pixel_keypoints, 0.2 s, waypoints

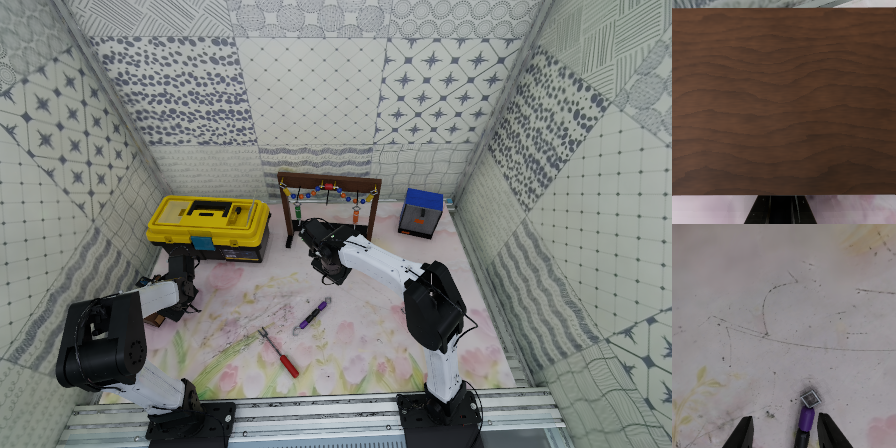R -12 143 868, -2 37 93, 82 54 -19, 39. L -496 250 883, -56 38 74, 31 -73 61, 13. Camera 876, 2 -64 -77

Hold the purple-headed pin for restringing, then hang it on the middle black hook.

R498562528485581512503600501 L345611500342617497337627503
